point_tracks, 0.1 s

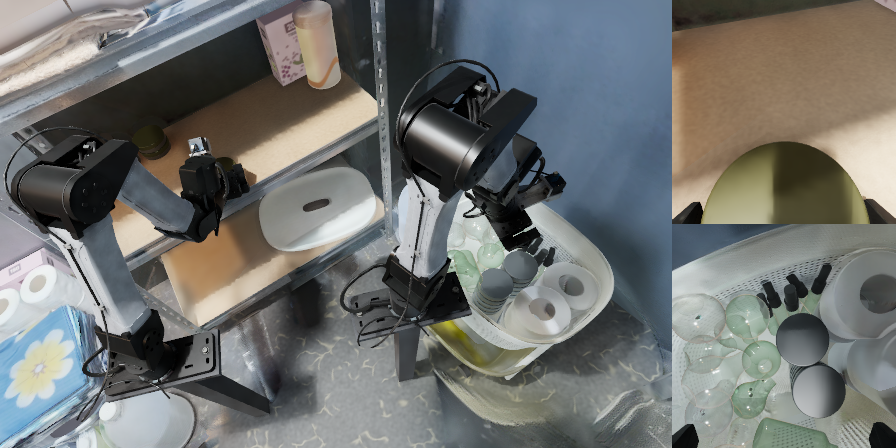R 368 1 823, 55 34 77, 26 80 -54, 95. L -274 -120 932, -12 -51 85, 97 -24 -1, 87. Camera 1046, -14 -52 -84
0: (498.8, 202.9, 0.731)
1: (498.6, 203.6, 0.854)
2: (526.3, 247.5, 0.792)
10: (212.9, 195.8, 0.830)
11: (242.5, 167.9, 0.932)
12: (198.5, 178.6, 0.932)

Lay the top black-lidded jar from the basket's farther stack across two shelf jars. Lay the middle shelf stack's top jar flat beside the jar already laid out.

0: (498.8, 203.0, 0.731)
1: (498.5, 203.6, 0.854)
2: (526.3, 247.5, 0.792)
10: (212.5, 194.7, 0.827)
11: (243.5, 166.1, 0.929)
12: (197.0, 177.6, 0.930)
